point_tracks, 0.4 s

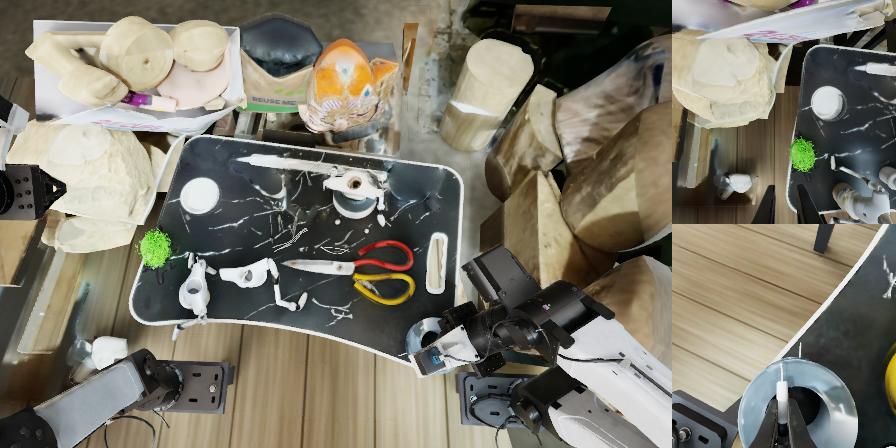R 167 212 618, -47 51 72, -38 -85 36, 9. L -402 -50 529, 5 -14 99, 100 3 -5, 17. Camera 712, -3 -32 -95
0: (493.4, 330.4, 0.531)
1: (441.4, 360.9, 0.613)
2: (433.2, 343.9, 0.623)
10: (-36.0, 193.9, 0.410)
11: (64.5, 189.1, 0.528)
12: (39.2, 188.6, 0.530)

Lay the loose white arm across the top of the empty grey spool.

0: (493.6, 332.0, 0.536)
1: (437.7, 357.7, 0.618)
2: (432.0, 346.0, 0.625)
10: (-36.2, 193.7, 0.410)
11: (64.2, 188.9, 0.528)
12: (39.3, 188.4, 0.530)
